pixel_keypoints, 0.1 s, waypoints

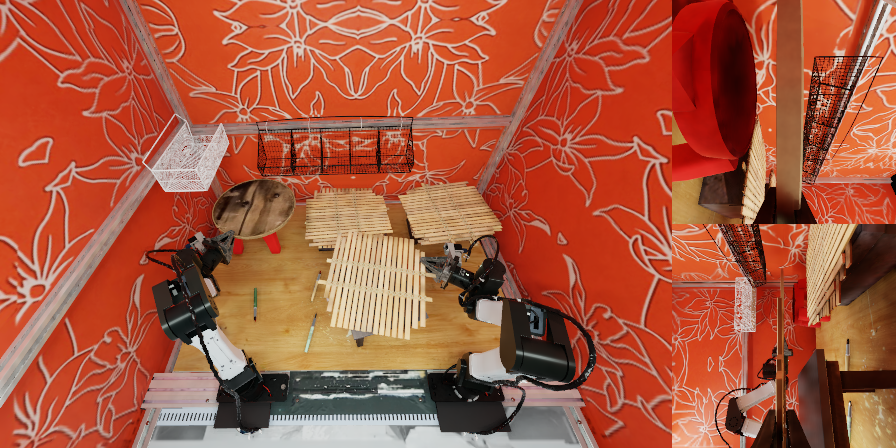R 272 116 842, -85 -38 37, 4 66 75, 6. L -360 36 935, 37 -71 60, -2 -65 -76, 9. Camera 909, -3 -66 -75

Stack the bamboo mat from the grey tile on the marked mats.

R627578495588549499587554491 L373564543394521545396526536
